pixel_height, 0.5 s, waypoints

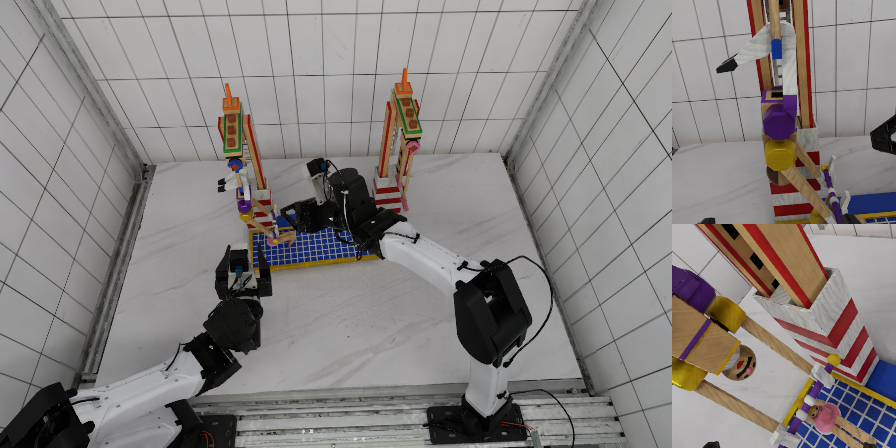R -91 721 519, -78 44 45, 62 48 62, 64. L -183 691 394, -12 -1 99, 99 9 12, 53. Camera 933, 0 83 55, 100 0 0

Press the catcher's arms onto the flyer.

R282201219531455511510 L242251242499498501501
